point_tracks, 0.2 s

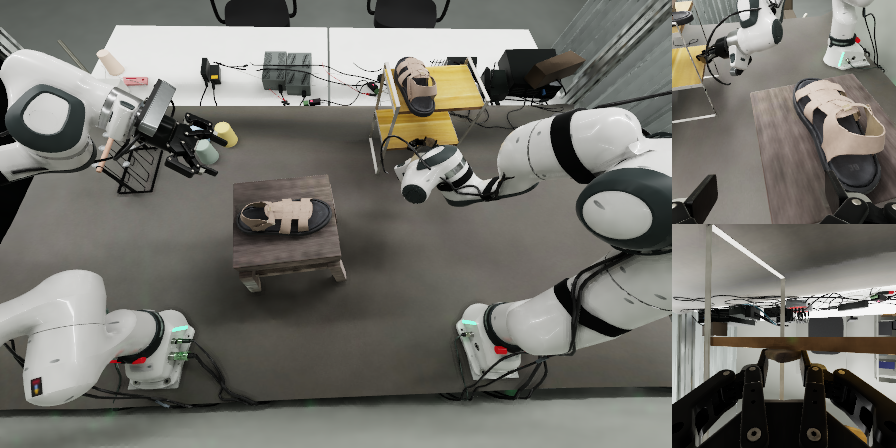R 346 -304 962, 38 -64 67, -91 -38 15, 37. L -282 -161 648, 76 32 56, -9 91 -40, 88. Camera 932, 2 -40 -92
0: (425.2, 156.6, 0.881)
1: (437.4, 144.2, 0.958)
2: (422.5, 139.1, 0.966)
10: (168.1, 134.4, 0.581)
11: (216.4, 177.6, 0.627)
12: (228.0, 142.0, 0.669)

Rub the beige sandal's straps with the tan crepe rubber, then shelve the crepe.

0: (425.2, 156.1, 0.882)
1: (434.8, 142.9, 0.960)
2: (425.0, 139.5, 0.966)
10: (168.1, 134.4, 0.581)
11: (216.4, 177.6, 0.627)
12: (228.0, 142.0, 0.670)
